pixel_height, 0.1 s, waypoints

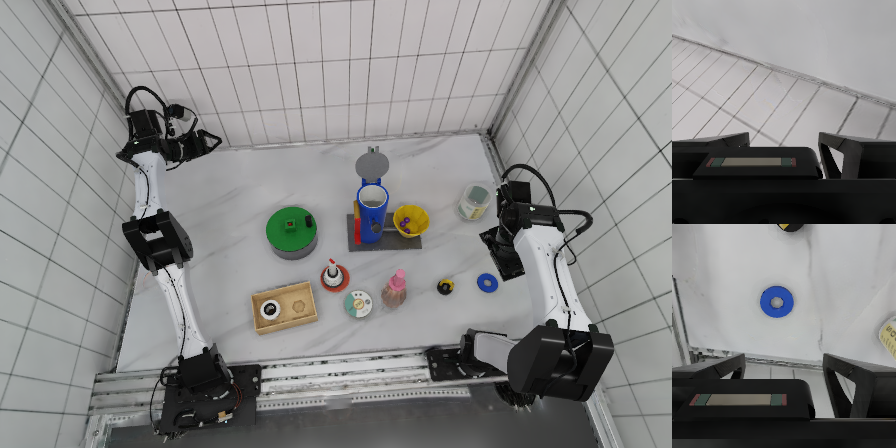R 380 780 351, 27 96 11, -27 -4 96, 73. L -380 771 724, 54 53 65, -81 55 21, 66. Camera 933, -2 86 50, 100 2 0

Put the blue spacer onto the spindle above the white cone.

R496269069501521504501 L211143162498500500501
